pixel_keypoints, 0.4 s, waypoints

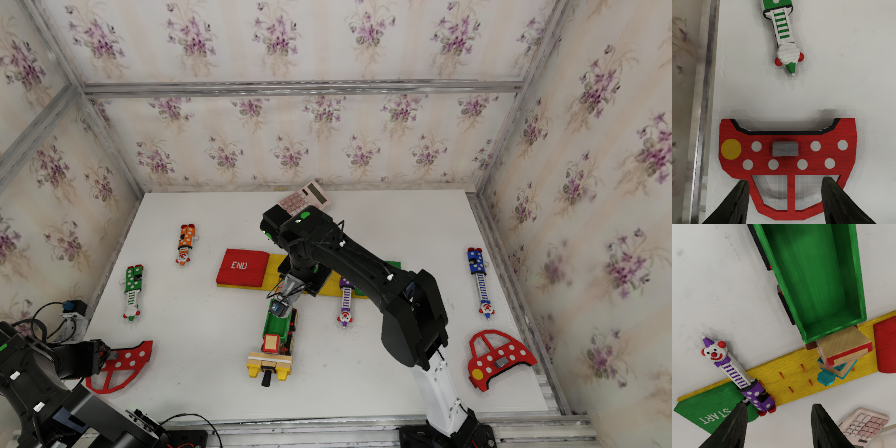R -69 145 837, -4 56 83, -86 -44 26, 47. L -525 280 775, -5 18 98, 100 -3 5, 52. Camera 878, 1 -65 -76

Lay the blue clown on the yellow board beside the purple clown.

R506528563508578552496550562 L219710500278691500240694500
